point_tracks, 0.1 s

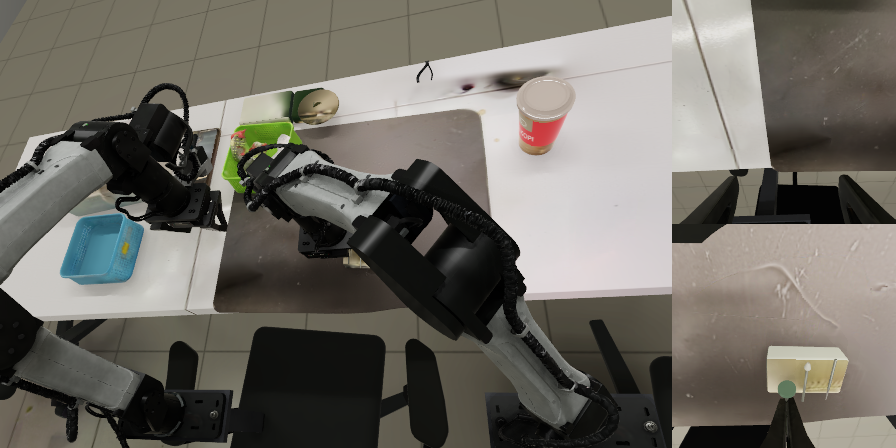R 19 46 743, 33 42 85, 94 -10 -31, 1. L -233 4 771, 28 44 85, 96 -4 -29, 69. Camera 717, -28 -43 -86
0: (322.2, 221.2, 0.641)
1: (341.1, 251.3, 0.746)
2: (352.8, 250.3, 0.739)
10: (162.4, 191.6, 0.668)
11: (226.5, 225.1, 0.758)
12: (182.9, 226.9, 0.784)

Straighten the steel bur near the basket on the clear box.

0: (325.0, 221.6, 0.648)
1: (341.1, 252.9, 0.753)
2: (352.4, 252.6, 0.747)
10: (162.3, 191.7, 0.668)
11: (226.6, 225.2, 0.757)
12: (182.6, 226.9, 0.784)
